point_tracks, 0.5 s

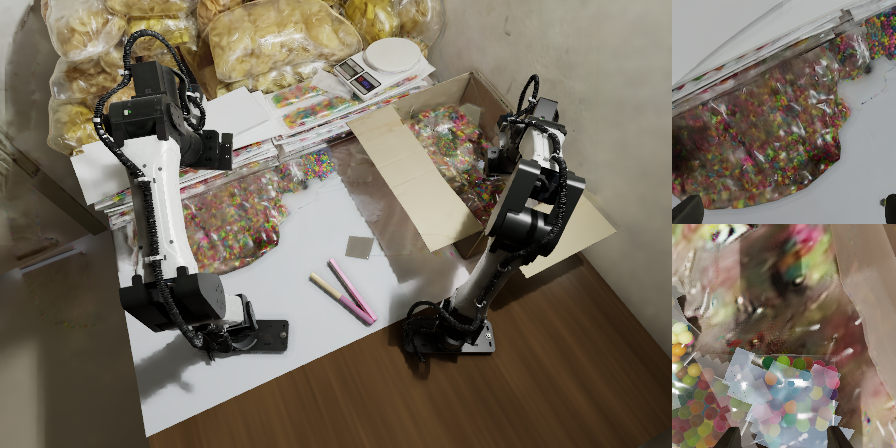R 404 -136 973, 1 13 99, 100 1 -1, 45. L -255 -128 749, 1 3 100, 100 1 -1, 94. Camera 896, -1 -48 -88
0: (516.5, 156.0, 0.854)
1: (482.1, 170.4, 0.974)
2: (507.9, 170.5, 0.973)
10: (179.4, 143.7, 0.629)
11: (234.3, 158.6, 0.748)
12: (176.3, 158.3, 0.749)

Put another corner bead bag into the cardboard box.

0: (506.8, 123.6, 0.759)
1: (469.5, 139.7, 0.879)
2: (498.0, 138.8, 0.878)
10: (179.4, 143.6, 0.629)
11: (234.3, 158.6, 0.748)
12: (176.3, 158.3, 0.749)
